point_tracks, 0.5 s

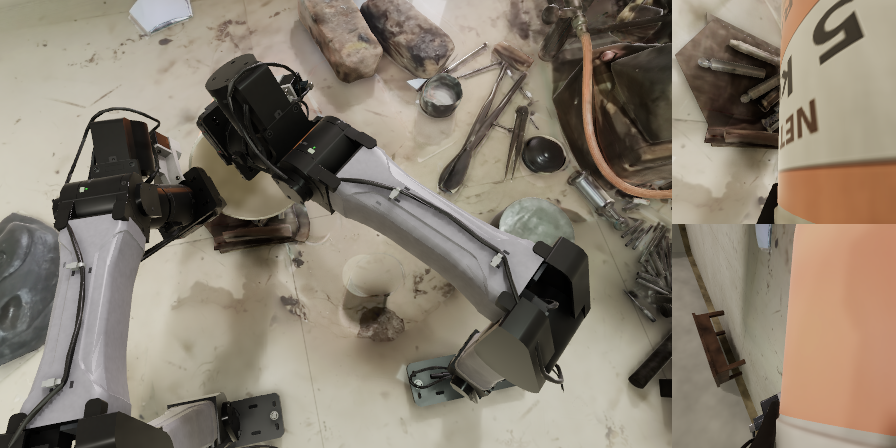R -170 -135 594, -64 -30 71, 41 65 64, 6. L -187 -32 672, 31 -7 95, 81 -50 -30, 6. Camera 787, 0 -33 -94
0: (258.2, 140.9, 0.509)
1: (208.3, 119.4, 0.586)
2: (219.6, 134.5, 0.603)
10: (164.4, 206.0, 0.558)
11: (223.1, 199.1, 0.668)
12: (211.1, 207.7, 0.676)

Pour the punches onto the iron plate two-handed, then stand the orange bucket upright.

0: (286.2, 153.1, 0.450)
1: (225.8, 191.9, 0.528)
2: (237.5, 203.4, 0.534)
10: (191.5, 276.5, 0.451)
11: (253.4, 278.5, 0.562)
12: (246.2, 292.0, 0.561)
